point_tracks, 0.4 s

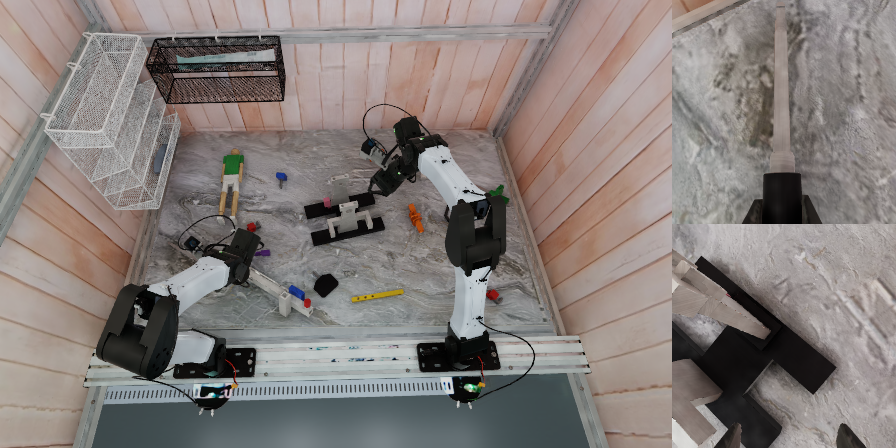R 116 -112 1027, -47 26 85, 58 -63 51, 53. L -345 120 993, -61 4 79, 53 -73 44, 20. Camera 966, -1 -49 -87
0: (402.8, 168.1, 0.926)
1: (369.7, 192.0, 1.009)
2: (383.3, 177.3, 1.046)
10: (227.0, 270.7, 0.898)
11: (215.6, 262.1, 1.002)
12: (205.7, 273.5, 0.984)

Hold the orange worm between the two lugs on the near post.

0: (423.1, 194.3, 0.859)
1: (394.6, 218.4, 0.957)
2: (411.5, 207.7, 0.980)
10: (226.9, 269.2, 0.892)
11: (212.3, 262.8, 0.990)
12: (207.4, 268.6, 0.981)
